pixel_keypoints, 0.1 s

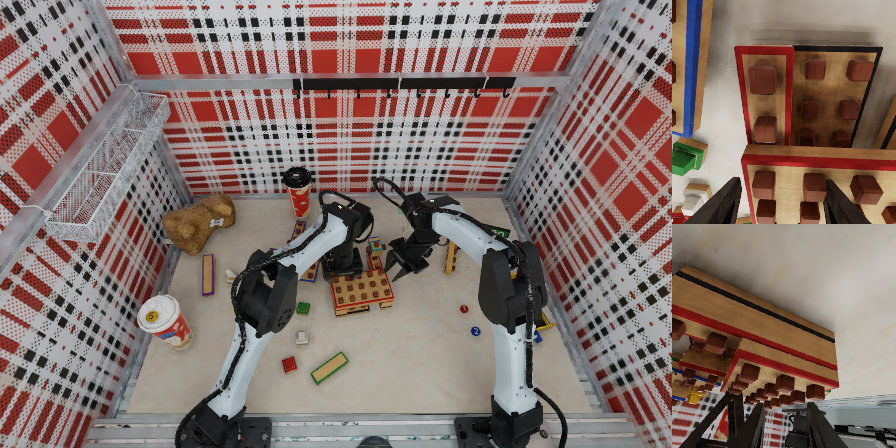R 151 135 926, -45 70 56, 59 70 -40, 30. L 13 150 944, -1 67 75, 98 -13 13, 56. Camera 899, -1 -64 -77

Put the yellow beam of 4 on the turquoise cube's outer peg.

R592522491555552489571575500 L507550484521576497491583497
